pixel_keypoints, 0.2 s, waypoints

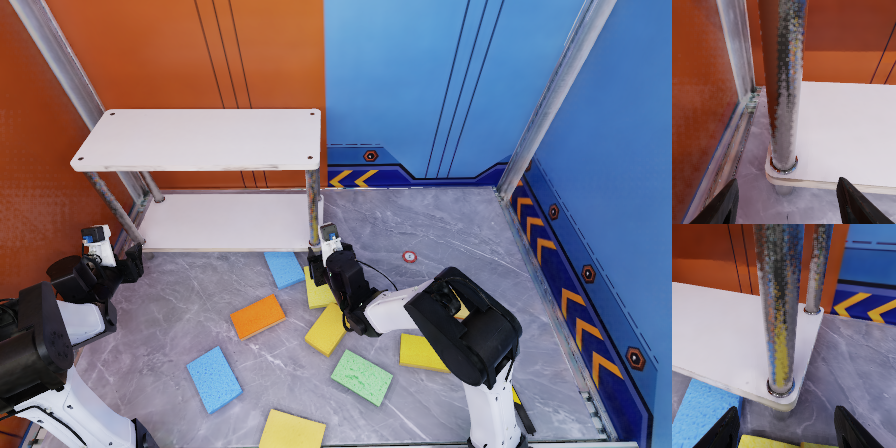R -30 58 865, -33 -52 79, 94 -27 22, 64. L -507 59 854, -9 -57 82, 100 -7 6, 65. Camera 810, 0 -65 -76

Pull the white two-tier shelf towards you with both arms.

R500570517467533515500518515 L272577517309525515277529515
